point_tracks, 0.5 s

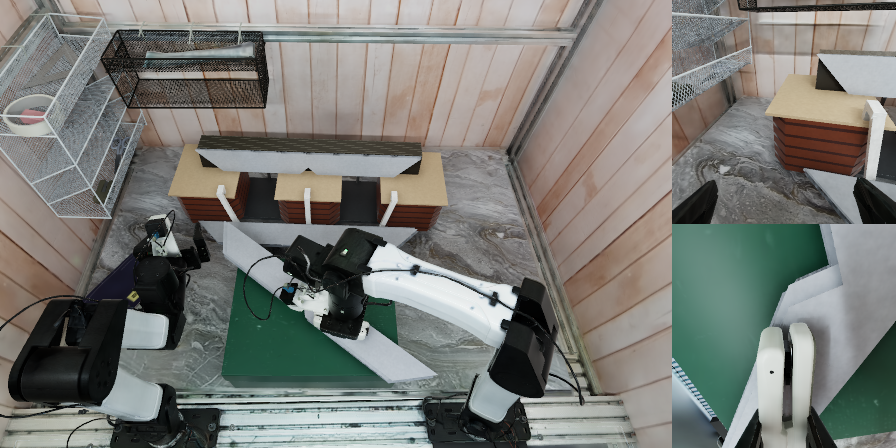R 16 187 761, -1 56 83, 26 -80 55, 29. L -355 17 898, -18 -75 64, 98 -14 11, 91. Camera 898, 1 -56 -83
0: (346.6, 296.9, 0.662)
1: (341.0, 335.8, 0.748)
2: (347.5, 311.4, 0.775)
10: (171.3, 276.7, 0.821)
11: (201.1, 228.1, 0.904)
12: (149.7, 235.4, 0.892)

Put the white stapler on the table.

0: (404.3, 273.9, 0.647)
1: (388.4, 312.0, 0.737)
2: (400.3, 296.5, 0.754)
10: (171.3, 276.7, 0.821)
11: (201.1, 228.0, 0.904)
12: (149.7, 235.4, 0.892)
